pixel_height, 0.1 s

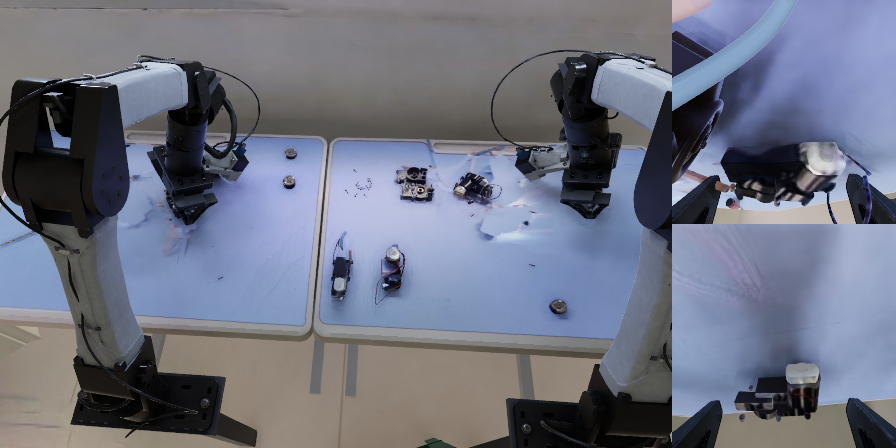R 409 695 430, 42 89 -17, 40 -1 92, 91. L -305 701 434, -34 91 -21, 53 0 -85, 91. Camera 727, -4 88 48, 100 4 0

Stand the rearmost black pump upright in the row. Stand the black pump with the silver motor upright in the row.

R592199019498501501501 L180203018499503500501
